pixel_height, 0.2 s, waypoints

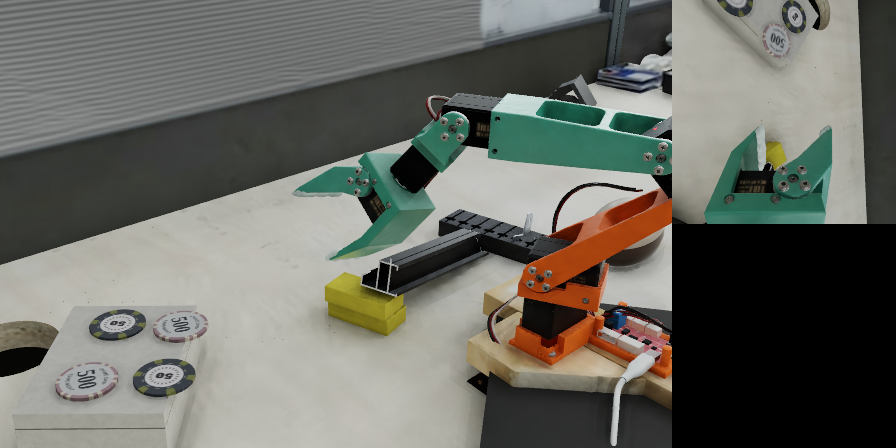R -1 251 537, -58 77 28, -44 -58 68, 43. Camera 352, 0 42 91, 100 1 0

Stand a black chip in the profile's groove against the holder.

R308241104494494514501
